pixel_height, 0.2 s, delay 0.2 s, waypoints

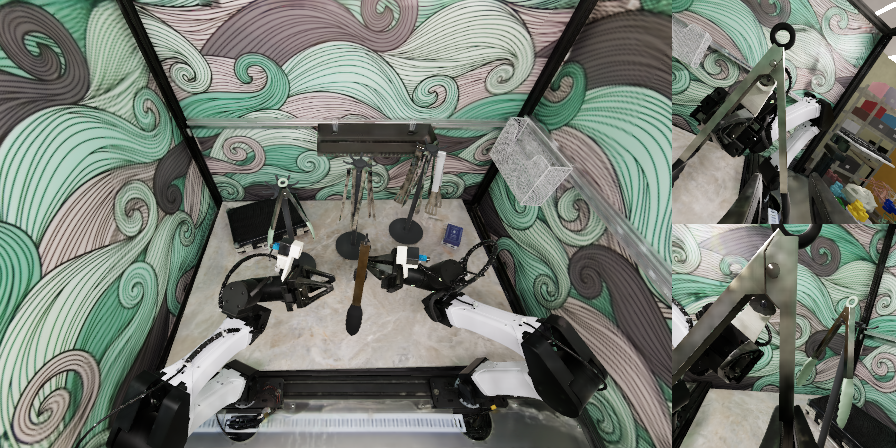R 69 556 353, -95 -28 12, 18 -20 96, 7. L -15 543 289, 97 -24 -3, -15 -52 -84, 33. Camera 887, 0 76 65, 100 0 0

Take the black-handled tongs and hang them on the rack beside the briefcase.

R364262331500499500493 L333283345500499500501
